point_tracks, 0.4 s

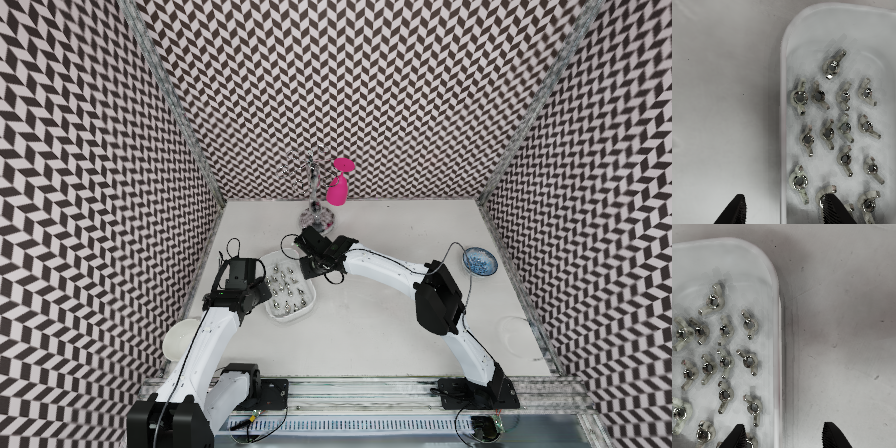R -80 139 884, -34 26 90, 89 -23 40, 42. L -239 204 827, -5 14 99, 88 -46 11, 43. Camera 885, -1 -63 -78
0: (322.2, 262.2, 0.776)
1: (302.1, 270.2, 0.872)
2: (320.0, 264.5, 0.897)
10: (245.8, 296.5, 0.708)
11: (266.2, 286.7, 0.830)
12: (247.0, 296.9, 0.823)

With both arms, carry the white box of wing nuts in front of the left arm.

0: (322.2, 262.3, 0.777)
1: (302.0, 270.5, 0.873)
2: (320.3, 264.7, 0.899)
10: (245.8, 296.5, 0.708)
11: (266.2, 286.6, 0.830)
12: (246.9, 297.0, 0.823)
